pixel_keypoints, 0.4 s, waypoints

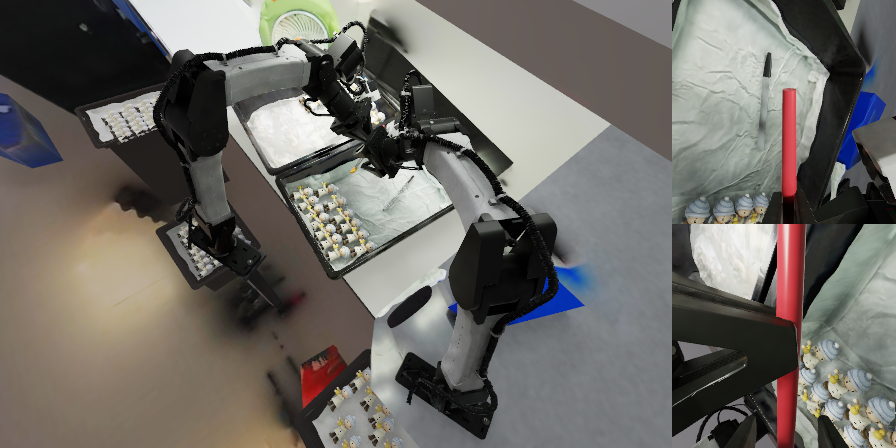R 60 -157 698, -61 -1 79, 61 63 48, 36. L 85 -210 714, 66 54 52, 62 1 -79, 7. Camera 721, 0 -45 -90

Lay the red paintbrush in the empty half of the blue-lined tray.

R562393509522404521527413496 L503320502537373506531376497
